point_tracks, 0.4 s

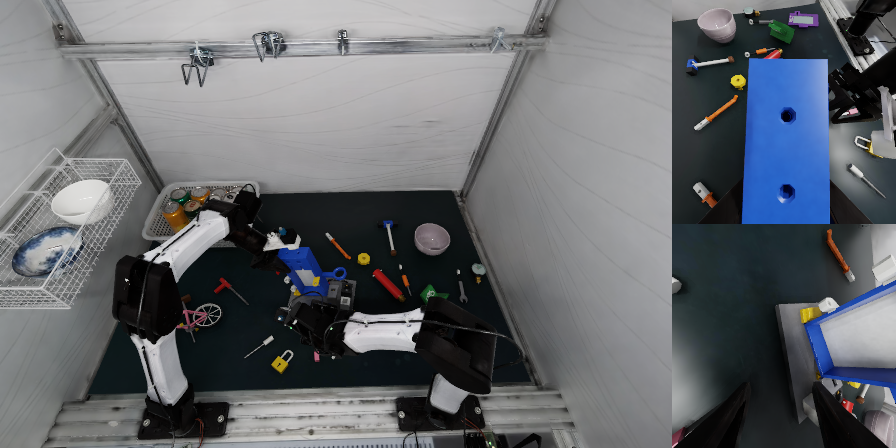R -59 258 866, -24 3 97, 28 -95 10, 63. L -130 107 856, 71 54 45, -17 75 -64, 36. Camera 879, -1 -65 -76
0: (323.2, 330.7, 0.749)
1: (310.2, 332.4, 0.862)
2: (318.9, 302.8, 0.870)
10: (251.9, 240.5, 0.802)
11: (285.6, 272.0, 0.838)
12: (291.1, 254.9, 0.874)

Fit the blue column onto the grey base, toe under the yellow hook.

0: (323.2, 330.7, 0.749)
1: (310.1, 332.5, 0.862)
2: (318.9, 302.7, 0.870)
10: (257.8, 241.0, 0.796)
11: (290.2, 268.1, 0.852)
12: (291.9, 262.0, 0.865)
